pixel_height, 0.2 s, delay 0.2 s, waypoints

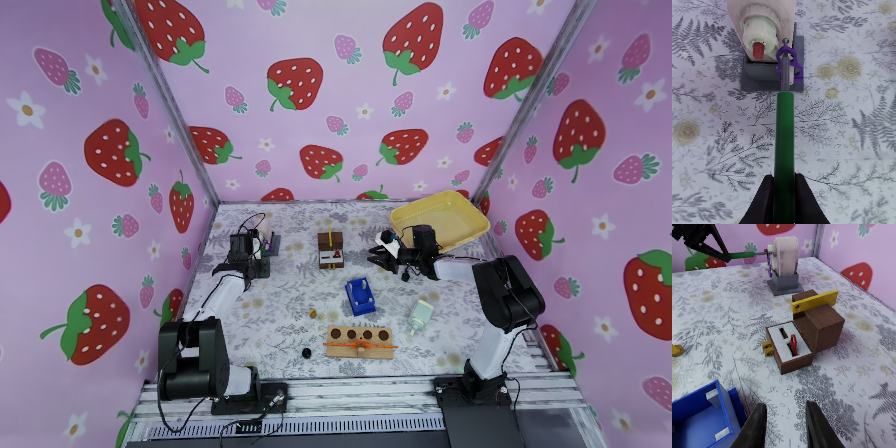R 124 791 522, -89 35 28, 30 0 95, 27. L -252 796 485, -1 81 59, 100 0 2, 13. Camera 911, 0 77 64, 100 0 0

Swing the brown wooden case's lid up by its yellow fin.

R372255120500500500501 L260268106498499500487
